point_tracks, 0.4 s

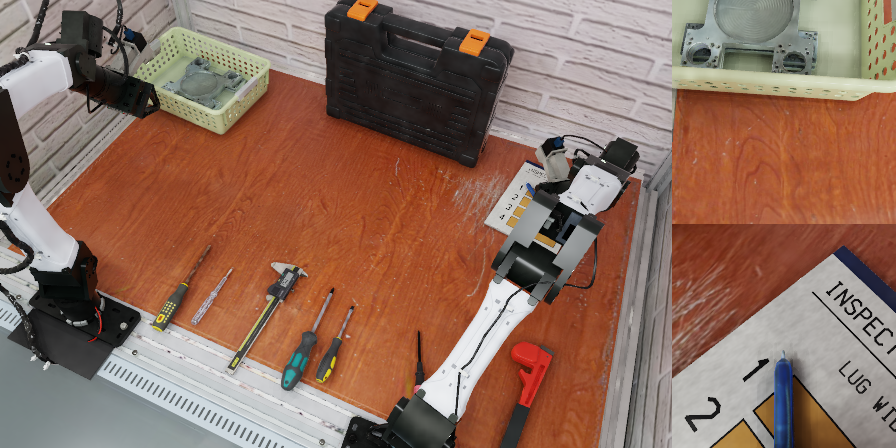R 416 -52 1116, -19 -2 98, 96 -20 18, 8. L -388 -246 1095, 26 3 96, 91 34 -26, 65. Camera 882, 0 -60 -80
0: (576.0, 196.4, 0.998)
1: (533.5, 199.6, 1.114)
2: (545.9, 197.0, 1.119)
10: (101.7, 84.4, 0.979)
11: (159.5, 107.1, 1.084)
12: (125.0, 95.1, 1.105)

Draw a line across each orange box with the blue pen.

0: (574.6, 193.4, 0.999)
1: (535.1, 195.6, 1.115)
2: (544.0, 193.7, 1.118)
10: (101.6, 84.6, 0.979)
11: (159.6, 107.3, 1.084)
12: (124.9, 95.3, 1.106)
